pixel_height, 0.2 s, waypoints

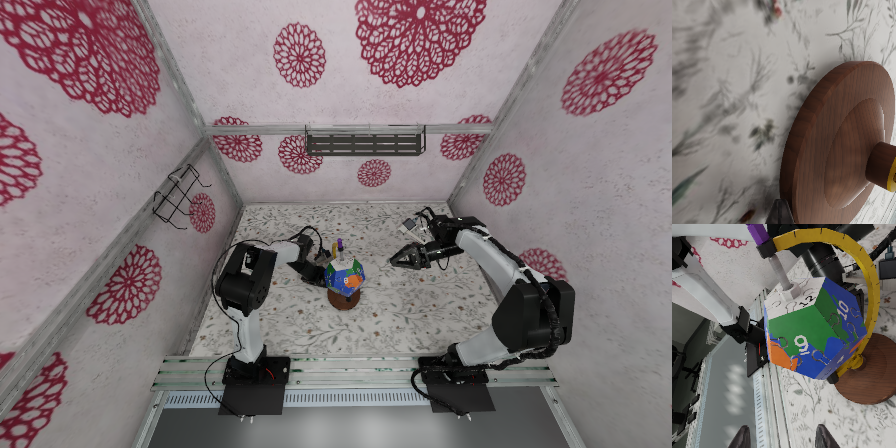R 178 555 311, -94 31 -13, 15 73 66, 36. L -40 784 335, 63 75 -22, 64 -65 -40, 0. Camera 799, 0 77 64, 100 0 0

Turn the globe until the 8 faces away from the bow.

R394262244500500500499 L332288021497503494500
